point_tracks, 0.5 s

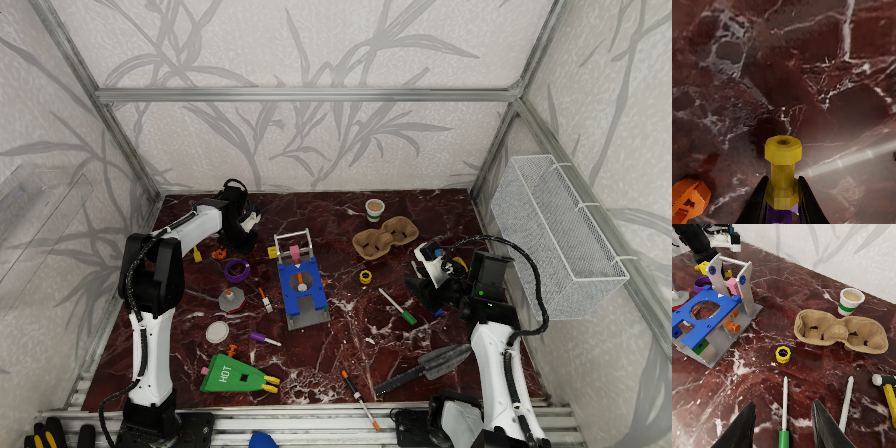R 184 121 794, -56 -19 81, 76 -51 41, 42. L -273 79 1041, 8 46 89, 94 26 -22, 21. Camera 892, 0 -63 -78
0: (458.6, 294.7, 0.697)
1: (405.8, 283.8, 0.781)
2: (423.6, 268.6, 0.806)
10: (232.9, 232.8, 0.935)
11: (252.7, 251.6, 1.037)
12: (240.8, 247.8, 1.046)

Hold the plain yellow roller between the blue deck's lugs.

0: (458.5, 294.6, 0.697)
1: (405.9, 283.7, 0.781)
2: (423.6, 268.7, 0.806)
10: (198.3, 245.6, 0.870)
11: (220.7, 262.3, 0.975)
12: (215.0, 260.0, 0.980)
